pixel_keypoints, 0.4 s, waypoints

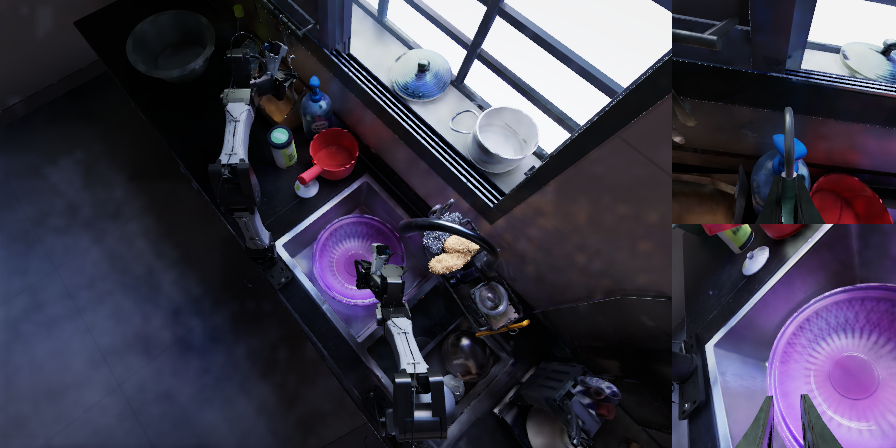R 76 125 1031, -43 -48 76, 86 3 51, 21. L -130 -447 979, 71 -47 52, 69 62 -38, 9. Camera 1101, 0 -34 -94

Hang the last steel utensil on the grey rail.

R544594500517559498530558502 L413265504448247498444242492
